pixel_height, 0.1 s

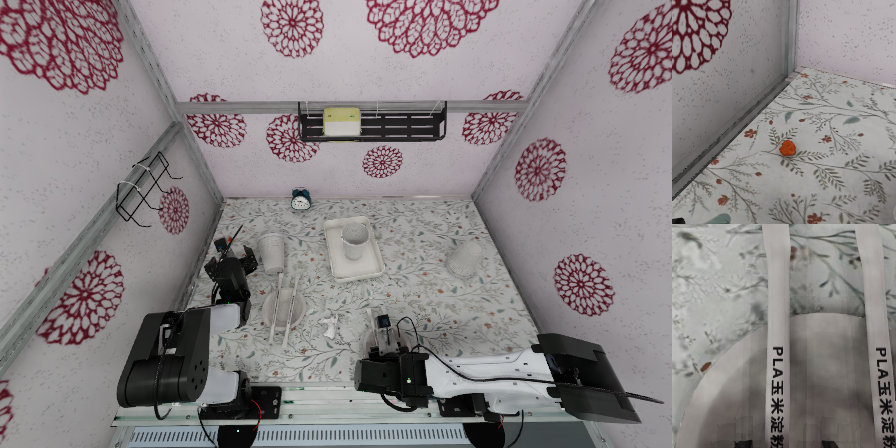R 126 762 174, -9 82 56, 99 -1 17, 33. L -341 674 433, -45 24 86, 89 1 46, 91. Camera 800, 0 77 64, 100 0 0

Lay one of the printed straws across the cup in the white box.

R381350036499498499491 L230254126
